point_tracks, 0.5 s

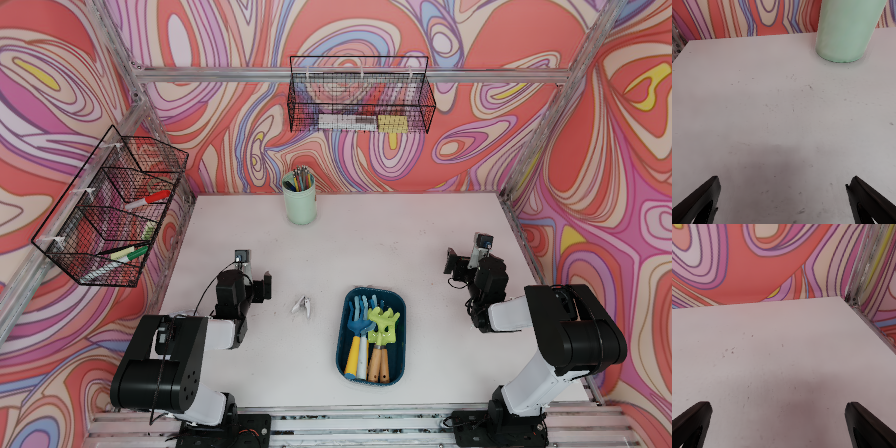R 374 83 950, 11 -54 84, 99 12 -6, 96. L -241 142 935, -3 -38 92, 100 7 6, 94. Camera 887, 0 -63 -77
0: (478.1, 282.0, 0.850)
1: (447.2, 250.8, 0.953)
2: (488.7, 255.7, 0.947)
10: (239.6, 300.1, 0.825)
11: (270.4, 275.8, 0.939)
12: (229.2, 273.5, 0.932)

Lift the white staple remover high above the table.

10: (255.0, 289.9, 0.783)
11: (284.5, 281.1, 0.903)
12: (247.0, 275.7, 0.902)
